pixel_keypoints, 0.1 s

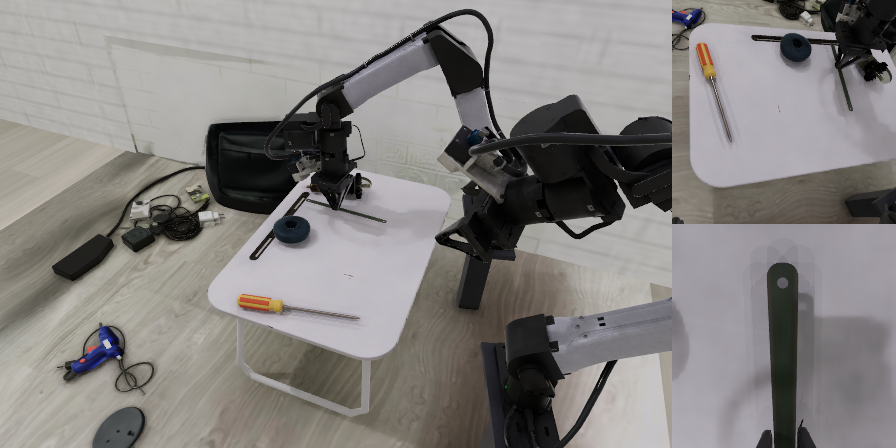R 0 -46 1090, 4 79 61, 47 -55 69, 10. L 167 -14 652, -57 12 81, 53 -71 47, 90. Camera 679, 0 -79 -61

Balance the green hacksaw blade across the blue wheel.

R479394473478469478482462471 L702464500638442502603530498
